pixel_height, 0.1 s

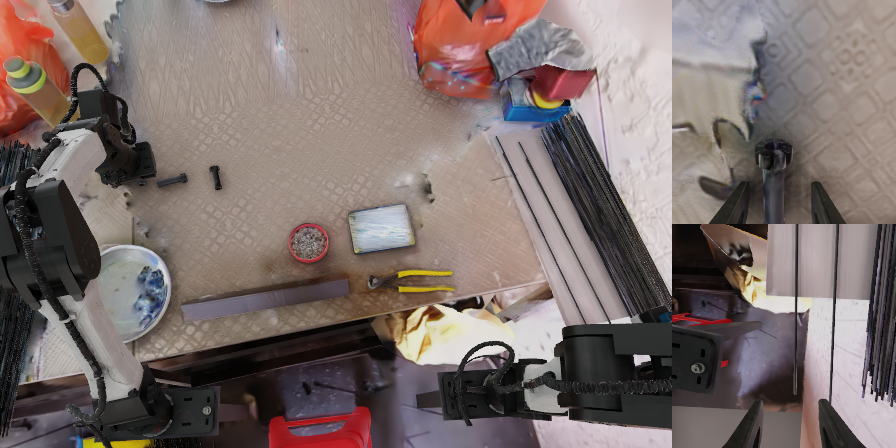R 487 756 57, -9 95 31, 96 1 26, 39. L -417 836 469, -8 96 27, 96 0 27, 42. Camera 851, 0 92 39, 100 0 0

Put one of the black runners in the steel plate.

R637372095500500500501 L140173015500500500495
